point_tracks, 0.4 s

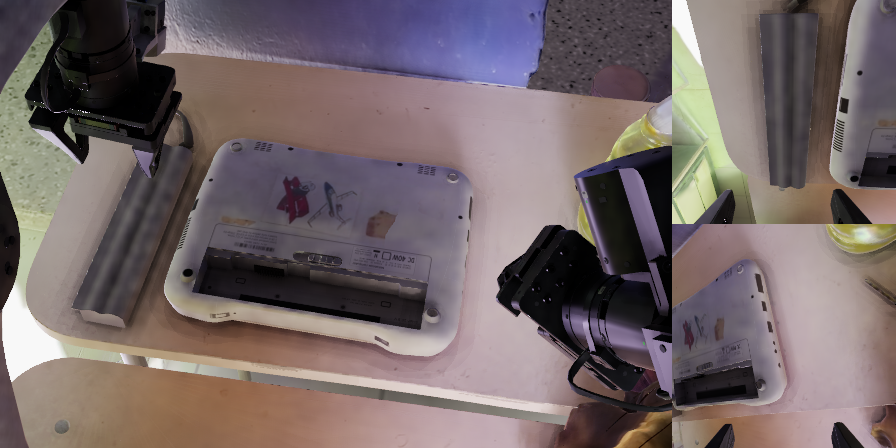R 156 58 682, -23 0 97, 77 61 18, 60. L -190 -58 776, -7 59 80, 97 21 -7, 60. Camera 706, -1 -59 -80
0: (627.0, 315.9, 0.565)
1: (502.1, 268.3, 0.675)
2: (579.5, 330.6, 0.689)
10: (96.2, 52.5, 0.679)
11: (160.9, 165.9, 0.773)
12: (71.8, 146.7, 0.778)

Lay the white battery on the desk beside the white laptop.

done
